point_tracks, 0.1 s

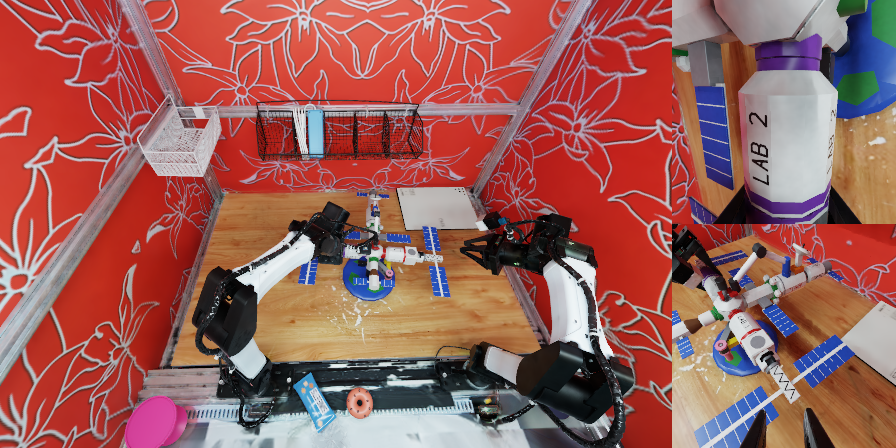R 355 63 734, -67 -10 74, 64 -58 50, 26. L 4 81 854, 24 21 95, -9 98 -19, 48. Camera 863, 1 -64 -77
0: (518.7, 255.8, 0.645)
1: (463.6, 252.8, 0.722)
2: (470.5, 242.0, 0.745)
10: (327.1, 244.5, 0.740)
11: (336.5, 260.6, 0.847)
12: (338.3, 239.2, 0.860)

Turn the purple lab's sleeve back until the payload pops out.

0: (518.8, 255.6, 0.645)
1: (463.7, 252.7, 0.722)
2: (470.6, 241.9, 0.745)
10: (326.9, 236.8, 0.747)
11: (337.7, 254.3, 0.847)
12: (338.3, 247.1, 0.857)
